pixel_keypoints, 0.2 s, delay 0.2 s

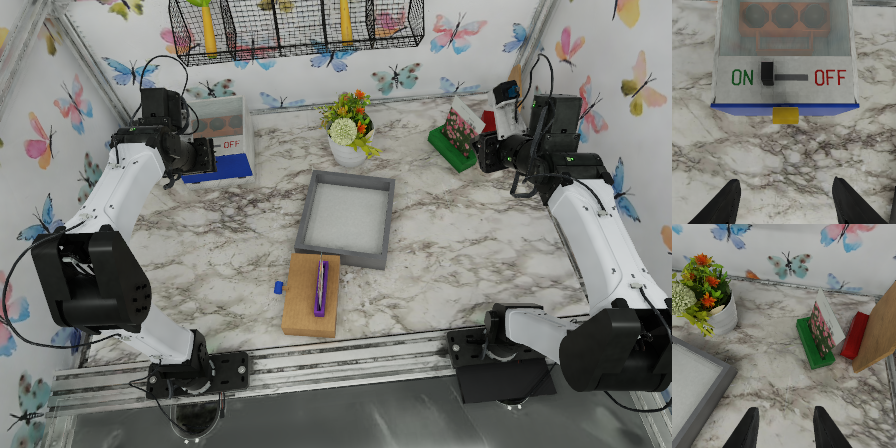R 291 -163 774, -21 -38 90, 96 -24 12, 39. L -301 -136 856, -4 -5 100, 99 -12 3, 64. Camera 860, -3 -51 -86

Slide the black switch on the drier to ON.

R686396500632382500662372501 L340402488381406490340414490
